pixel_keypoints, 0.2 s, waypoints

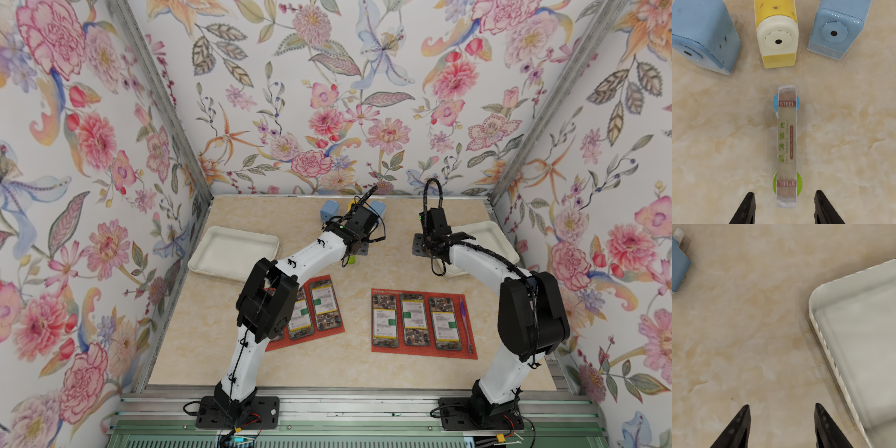R 287 70 986, 9 6 99, 99 13 -10, 37. L 51 59 980, 7 5 100, 99 12 -8, 38. Camera 913, 1 -63 -78

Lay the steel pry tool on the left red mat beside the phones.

R597533500579531501600535500 L516527500526528500508525500
